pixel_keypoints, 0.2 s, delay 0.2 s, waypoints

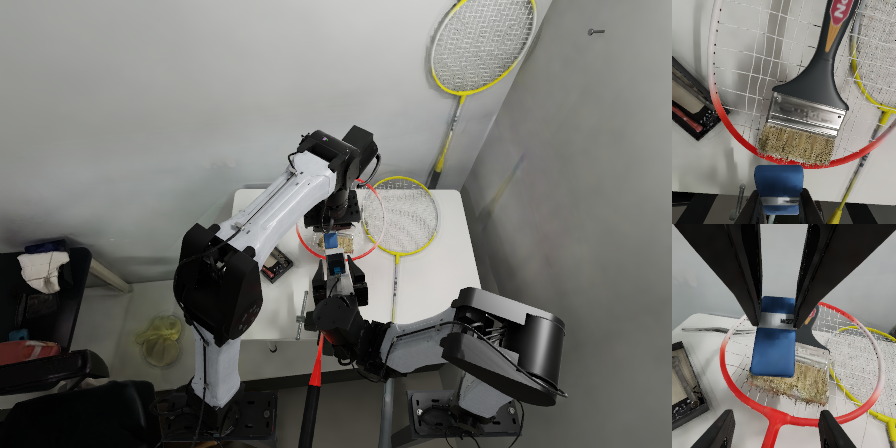R -1 81 817, -13 -71 69, 99 -15 4, 54. L -13 6 809, -4 42 91, 99 -10 9, 26. Camera 859, 3 -53 -85

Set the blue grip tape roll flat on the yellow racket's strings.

R502612501475536487513530493 L496461500503503500485506500
